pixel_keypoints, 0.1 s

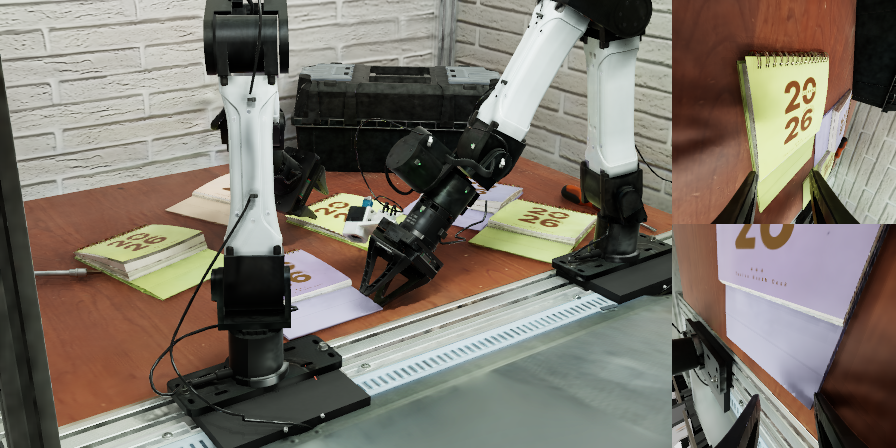R 55 93 1156, -60 80 -6, 47 41 78, 43. L -33 -36 1367, 48 39 78, 43 -89 18, 40. Camera 563, 1 -92 -39

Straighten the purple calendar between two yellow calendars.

R592480501527568504549594507 L440418500486445500473489500
